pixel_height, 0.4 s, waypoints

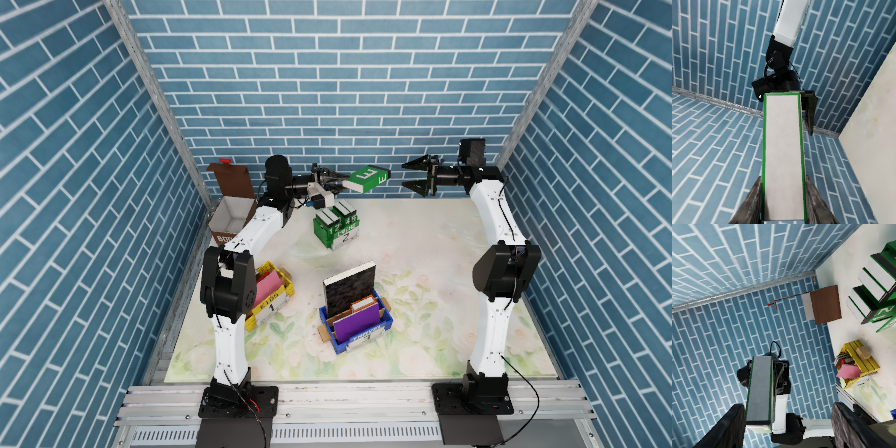R 211 553 658, -94 21 27, 14 96 -24, 56. L 32 522 589, 100 -6 4, 7 95 -29, 26. Camera 895, 1 76 65, 100 -1 0

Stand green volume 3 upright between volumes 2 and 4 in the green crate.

R403175354489491510499 L347184358496498500474
